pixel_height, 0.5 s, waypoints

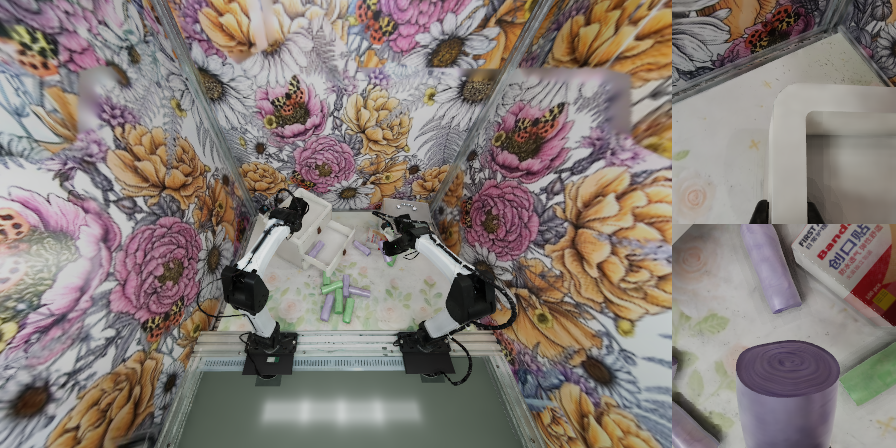R 237 751 475, -29 91 29, 91 17 38, 23. L -256 640 515, -59 68 43, 50 -11 86, 17. Camera 901, 1 76 65, 100 -1 0

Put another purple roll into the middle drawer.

R363234216561403481486 L276229261500500500486
